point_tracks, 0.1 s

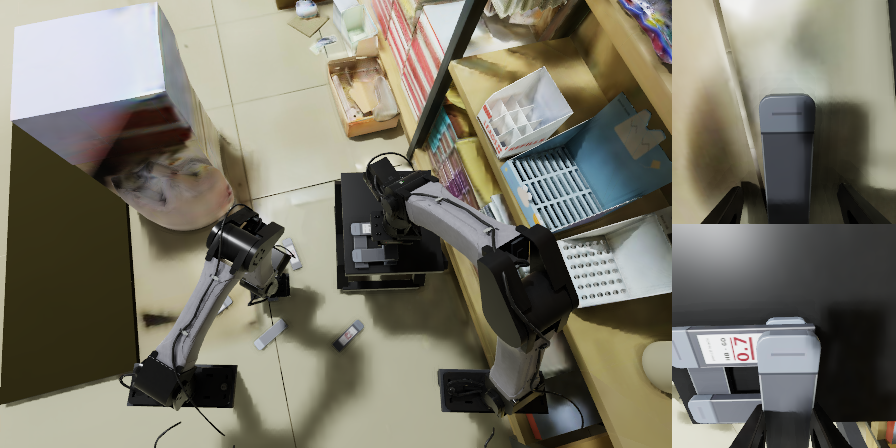R 127 31 849, 1 33 94, 100 -4 0, 31. L -197 197 1137, -3 22 98, 100 -8 4, 69. Camera 1158, 0 -33 -94
0: (398.3, 219.6, 0.736)
1: (379.5, 237.9, 0.849)
2: (401.4, 237.0, 0.849)
10: (266.7, 285.2, 1.020)
11: (287.2, 286.0, 1.139)
12: (258.4, 288.5, 1.135)

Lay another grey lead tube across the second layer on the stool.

0: (395.9, 223.3, 0.750)
1: (384.5, 241.1, 0.863)
2: (393.0, 240.7, 0.863)
10: (267.7, 283.4, 1.025)
11: (288.1, 283.6, 1.145)
12: (259.3, 286.6, 1.141)
